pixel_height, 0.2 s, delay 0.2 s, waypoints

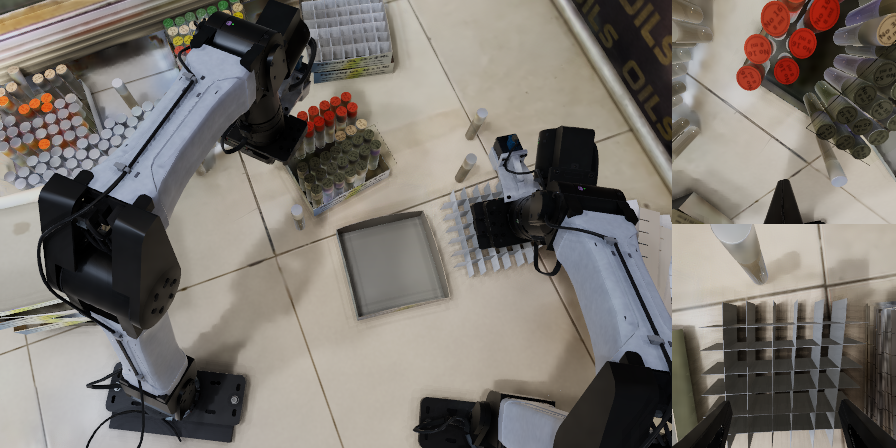R 255 738 243, -3 96 28, 98 -3 19, 78. L -95 681 321, 0 100 -2, 90 -1 -44, 0. Camera 810, 0 95 30, 100 0 0

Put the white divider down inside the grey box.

R498223061501498503501 L271157129500500500500
